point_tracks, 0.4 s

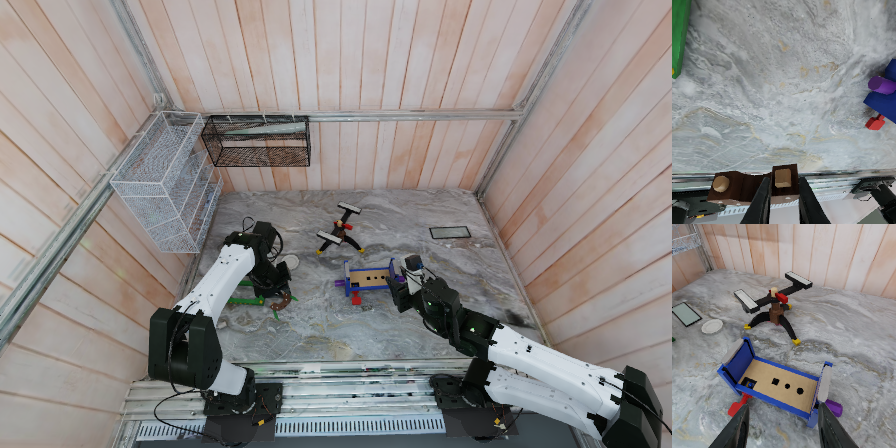R 165 144 769, -41 -40 82, 90 -32 29, 47. L -147 198 811, 31 63 71, 88 -47 3, 20. Camera 880, 0 -63 -78
0: (426.0, 304.7, 0.671)
1: (386.0, 281.3, 0.759)
2: (406.7, 272.1, 0.779)
10: (264.2, 271.7, 0.725)
11: (290.9, 289.4, 0.812)
12: (278.8, 296.0, 0.811)

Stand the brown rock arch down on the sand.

0: (414.2, 308.3, 0.674)
1: (375.6, 276.3, 0.741)
2: (395.9, 269.9, 0.769)
10: (276.2, 259.3, 0.708)
11: (308.4, 270.1, 0.795)
12: (302.0, 275.2, 0.799)
